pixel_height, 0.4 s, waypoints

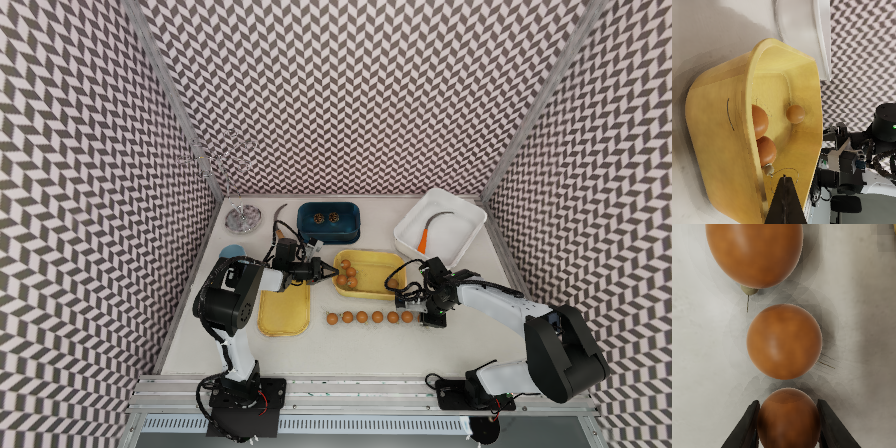R 269 855 310, -14 99 0, 18 3 98, 36. L -6 806 446, 94 31 15, 34 -92 -17, 0. Camera 882, 0 78 63, 100 0 0

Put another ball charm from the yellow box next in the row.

R422317026503500499494 L334274066496498503500
